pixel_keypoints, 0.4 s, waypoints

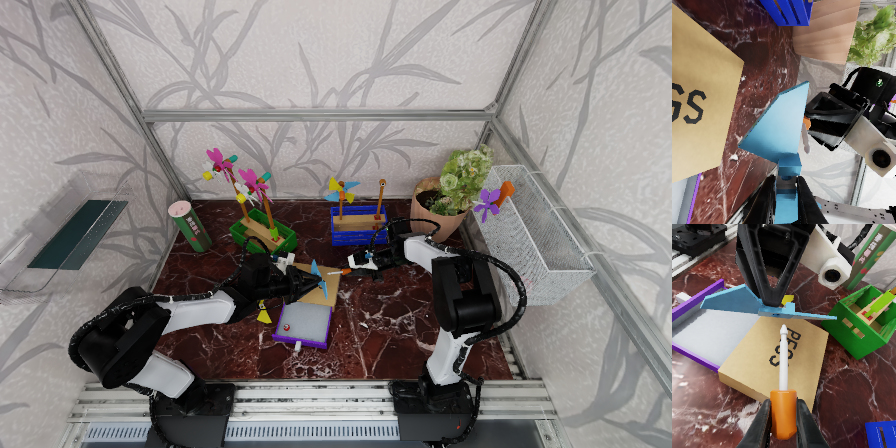R 39 140 856, -89 33 32, -21 -91 37, 17. L -58 165 823, 88 -3 48, 31 -73 -60, 14. Camera 878, 0 -65 -76

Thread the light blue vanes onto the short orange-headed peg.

R551552500513575504513565496 L439591494482578492481584483
